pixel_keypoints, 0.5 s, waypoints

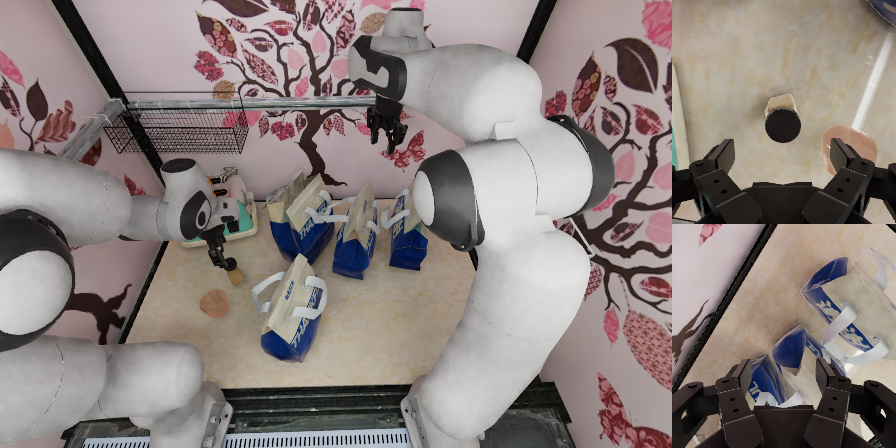R 135 -233 869, -4 67 75, 60 61 -52, 58. L -337 87 882, 0 65 76, 27 73 -63, 85. Camera 881, -1 -65 -76

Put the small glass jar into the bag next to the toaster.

R553323500538374497554391503 L383524554395576558394542541
